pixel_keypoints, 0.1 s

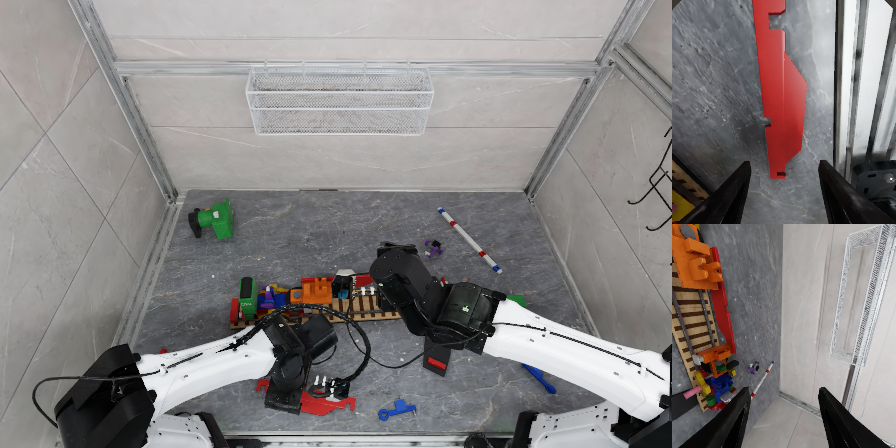R 94 72 724, -18 -35 92, -4 -93 -36, 64. L -90 344 788, 0 64 77, -20 75 -63, 65. Camera 888, 1 -64 -77

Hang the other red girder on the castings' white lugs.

R571604500549587501549524498 L454719508454781508464713510
